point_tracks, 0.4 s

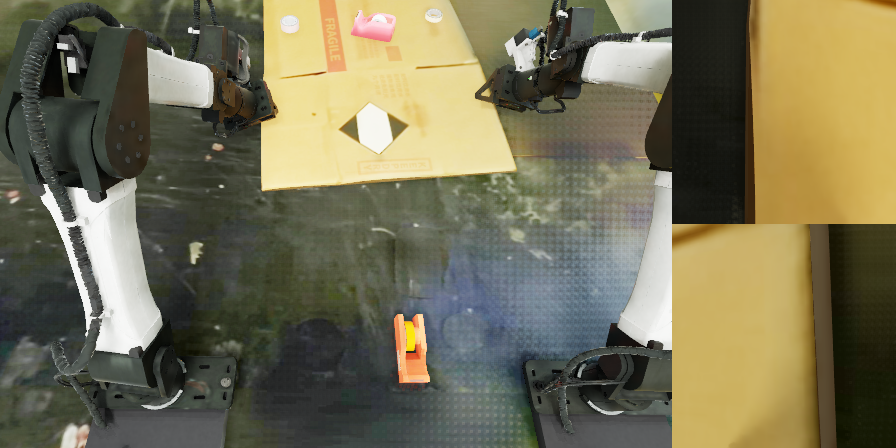R 329 -276 795, -40 -10 91, 90 11 41, 41. L -148 -234 765, 27 -14 95, 92 -24 -30, 41. Camera 596, 2 -46 -89
0: (537.2, 83.3, 0.686)
1: (477.0, 93.4, 0.783)
2: (497.5, 100.5, 0.808)
10: (234.5, 102.3, 0.650)
11: (277.8, 107.3, 0.756)
12: (252.5, 117.0, 0.774)

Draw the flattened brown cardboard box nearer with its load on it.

0: (539.0, 86.4, 0.691)
1: (480.6, 96.9, 0.791)
2: (501.6, 103.3, 0.813)
10: (229.1, 107.1, 0.655)
11: (271.2, 112.1, 0.762)
12: (245.9, 121.3, 0.778)
